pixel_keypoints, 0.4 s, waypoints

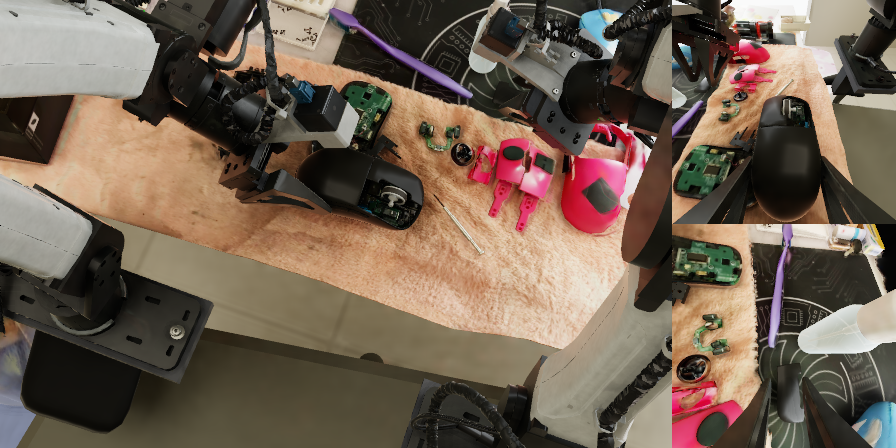R 185 -131 795, -47 -11 87, 46 -88 13, 32. L -6 -46 731, 78 45 43, -32 88 -35, 62. Camera 720, 0 -36 -93

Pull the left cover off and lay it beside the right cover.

R792283435683325444703264444 L387330500482476503505382496
